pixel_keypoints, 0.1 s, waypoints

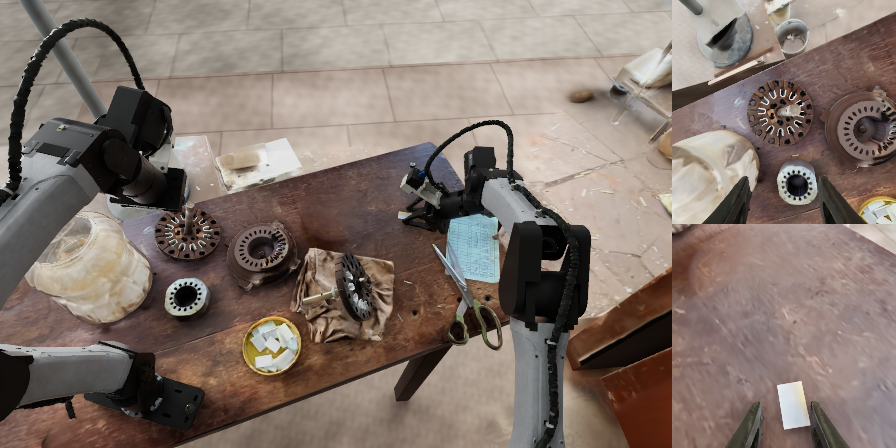R 169 -21 920, -72 17 67, 33 -77 55, 36. L -293 -44 691, -11 15 98, 99 10 9, 49. Camera 772, 0 -55 -83

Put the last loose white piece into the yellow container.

R620473512569504510576473513 L305434500352465500308457500
